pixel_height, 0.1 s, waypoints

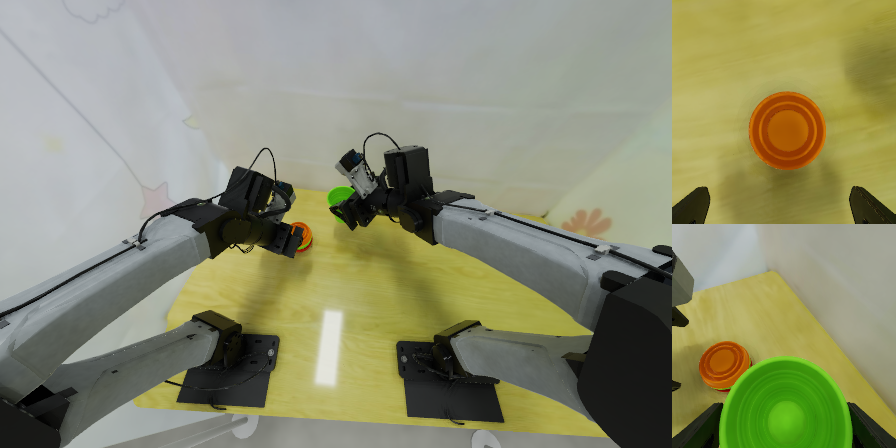R 10 415 359, -67 52 53, 62 0 79, 80. L -143 476 298, 20 87 45, 92 0 -40, 92. Camera 575, -2 82 57, 100 3 0

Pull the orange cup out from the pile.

R345199161501501500496 L285236092500500500500
